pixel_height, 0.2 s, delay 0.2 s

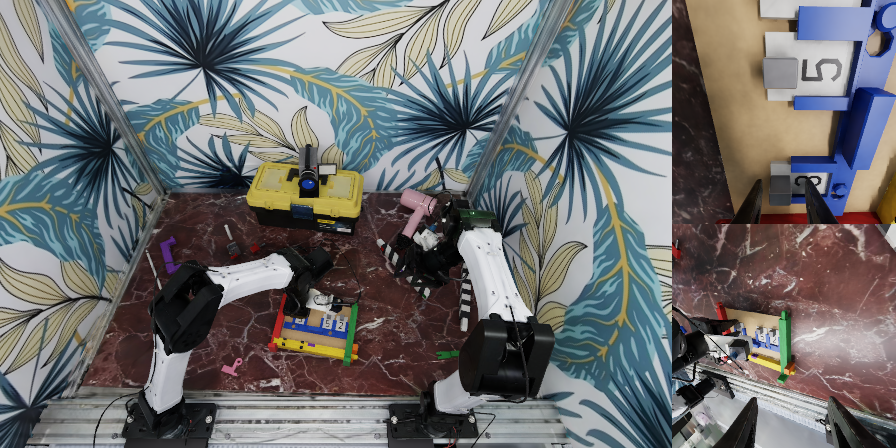R 181 694 382, -49 87 4, 86 49 -16, 48. L -83 871 374, 1 100 0, -16 0 -99, 29. Camera 898, 1 79 62, 100 -2 0

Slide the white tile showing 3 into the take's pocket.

R399283195502487495488 L301307043500500501501
